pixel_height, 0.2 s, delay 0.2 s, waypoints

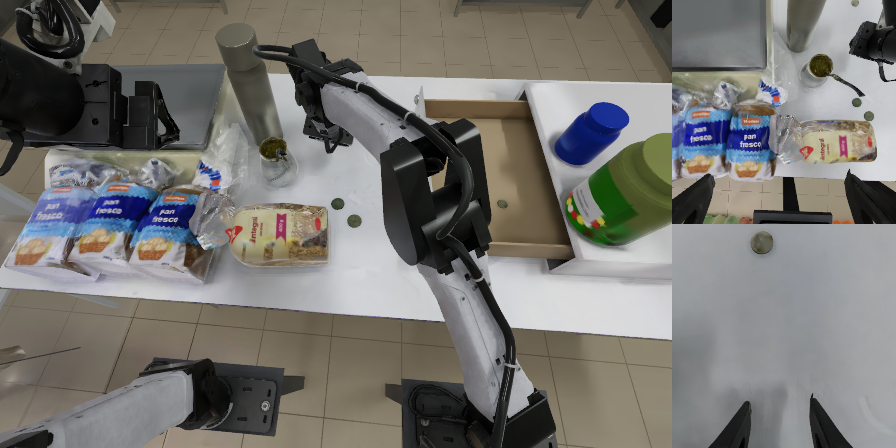R -20 522 482, 7 87 48, 97 6 -25, 39. L -240 253 244, 3 88 47, 100 -1 -6, 92. Camera 566, -3 90 44, 100 3 0

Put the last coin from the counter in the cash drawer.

R342115064517483492499 L129132313500500500500
